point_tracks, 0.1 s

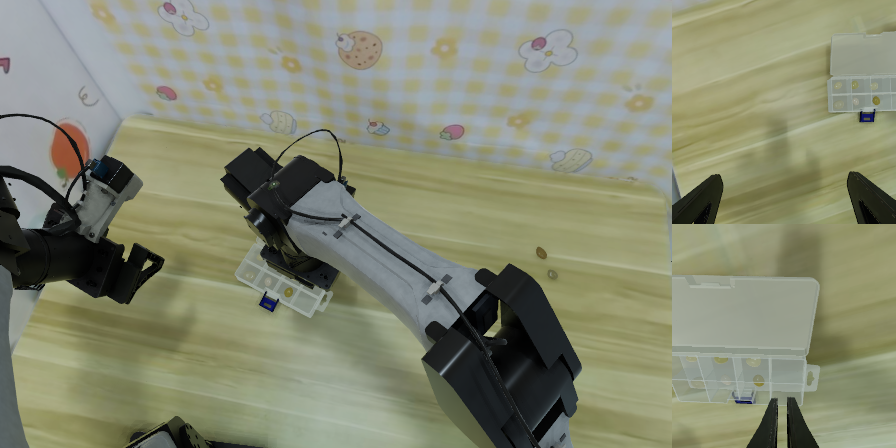R -37 69 688, 3 39 92, 88 42 -21, 8. L -268 32 610, 28 -1 96, 88 42 -25, 92. Camera 723, -5 -41 -91
0: (302.9, 242.4, 0.578)
1: (302.0, 267.5, 0.691)
2: (319.1, 276.1, 0.685)
10: (47.8, 255.6, 0.494)
11: (161.9, 267.6, 0.596)
12: (95.5, 230.4, 0.623)

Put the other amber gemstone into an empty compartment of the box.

0: (302.3, 247.7, 0.586)
1: (301.6, 271.5, 0.699)
2: (318.2, 280.3, 0.693)
10: (47.9, 255.5, 0.494)
11: (162.0, 267.6, 0.596)
12: (95.4, 230.3, 0.623)
